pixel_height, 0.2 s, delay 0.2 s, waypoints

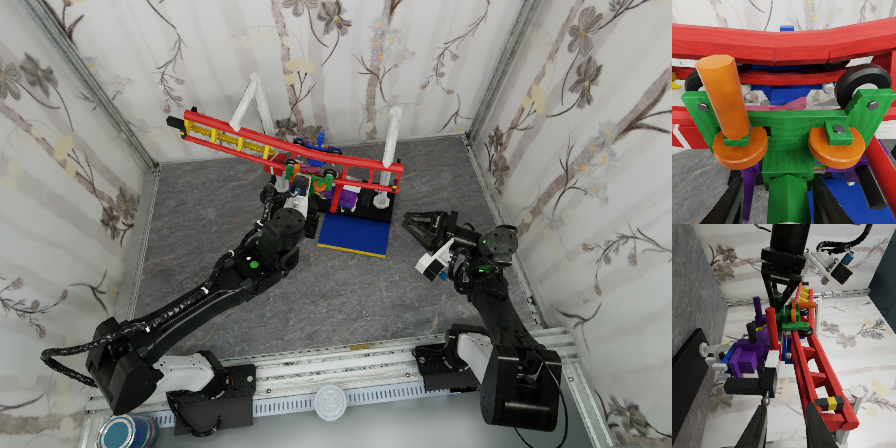R 148 666 395, -93 -8 35, 10 -99 3, 25. L -91 659 459, 17 26 95, 96 19 -22, 46. Camera 961, -2 86 51, 100 2 0

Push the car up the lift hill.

R409221295501500499499 L294198301500500504499
